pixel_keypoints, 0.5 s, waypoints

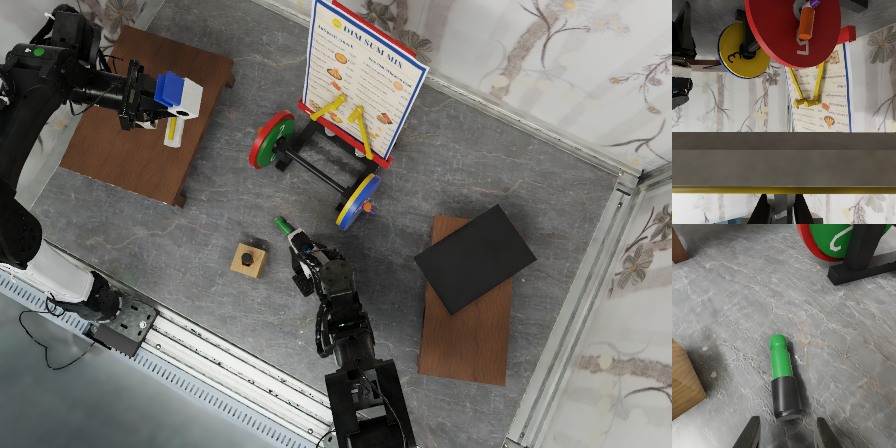R -71 48 999, -49 -60 63, 82 -56 11, 34. L -263 -198 828, 94 16 31, 10 -98 20, 14. Camera 1022, -1 -18 -98

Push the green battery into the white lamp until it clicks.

R492574525449537520470508521 L270301500347318498346334502
